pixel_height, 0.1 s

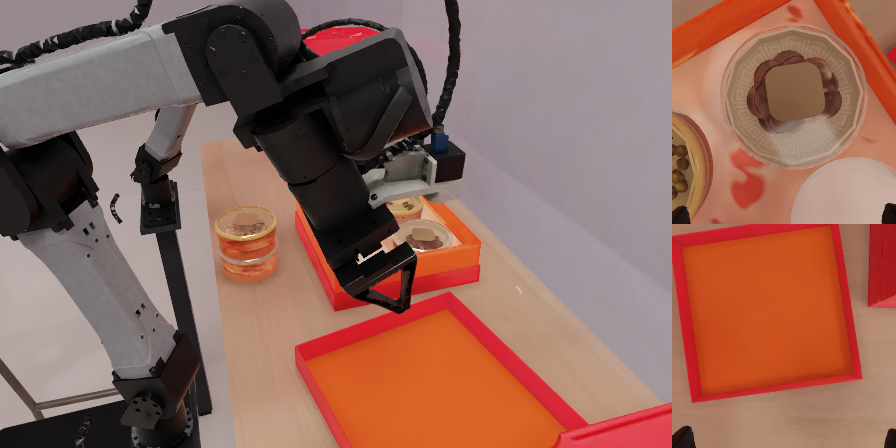R 45 292 372, 44 89 14, 30 1 -95, 92. L 97 446 777, 52 85 -8, -22 4 -98, 92. Camera 586, 0 54 84, 100 -1 0

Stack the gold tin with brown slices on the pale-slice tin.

R380271294500500500501 L390204136496501500501
